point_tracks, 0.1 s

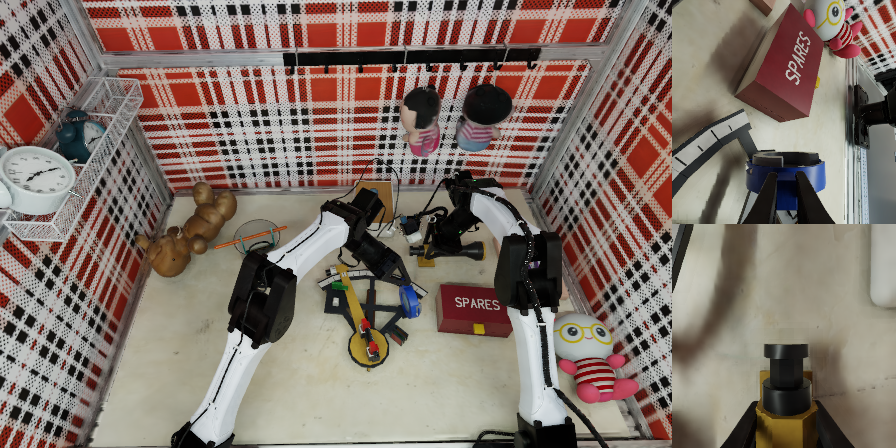R 247 69 1046, -41 58 71, 2 -77 64, 36. L 155 127 896, 74 62 26, 18 18 -97, 12. Camera 898, -1 -64 -77
0: (456.8, 224.0, 0.961)
1: (430.0, 258.7, 1.028)
2: (427.3, 241.6, 1.064)
10: (366.3, 247.9, 0.866)
11: (406.6, 282.1, 0.881)
12: (401.7, 277.7, 0.912)

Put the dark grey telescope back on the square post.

0: (456.8, 224.1, 0.961)
1: (429.1, 253.1, 1.040)
2: (428.2, 247.0, 1.053)
10: (364.8, 249.6, 0.866)
11: (404.5, 283.8, 0.882)
12: (401.6, 281.3, 0.902)
